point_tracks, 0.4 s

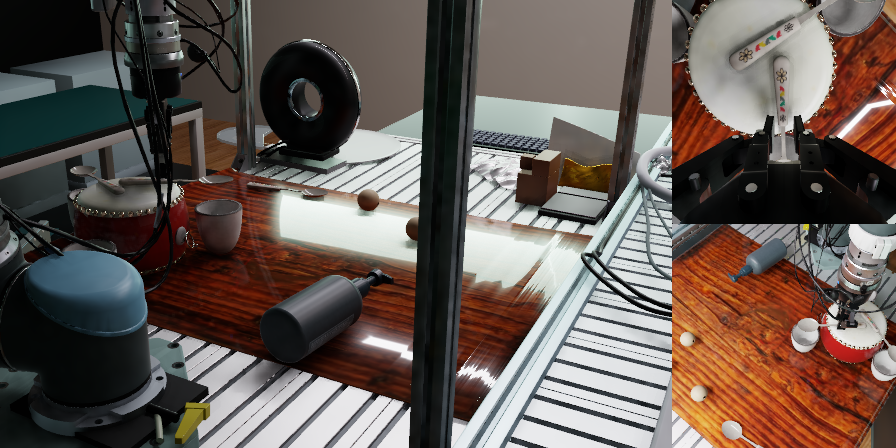R -271 -89 1223, -1 93 36, -13 -36 92, 22. Camera 507, 0 -93 -37
0: (157.0, 91.2, 1.179)
1: (161.9, 171.3, 1.203)
2: (164.0, 163.4, 1.243)

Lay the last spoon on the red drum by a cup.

0: (169.7, 67.3, 1.191)
1: (170.3, 147.7, 1.212)
2: (179.9, 139.3, 1.258)
